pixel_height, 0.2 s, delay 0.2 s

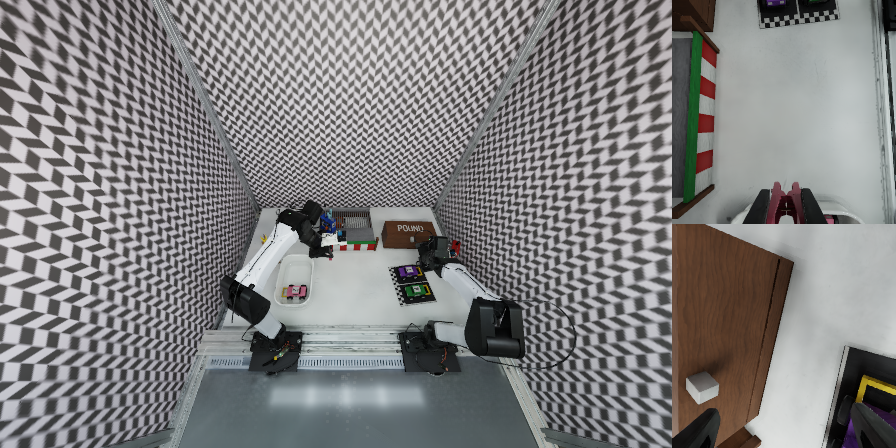R 401 790 453, 12 77 62, 23 59 -77, 81. L -28 639 375, 53 85 0, -1 0 -100, 18. Camera 896, -1 77 63, 100 1 0

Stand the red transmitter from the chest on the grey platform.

R435250137512489458499 L331253256500500500494
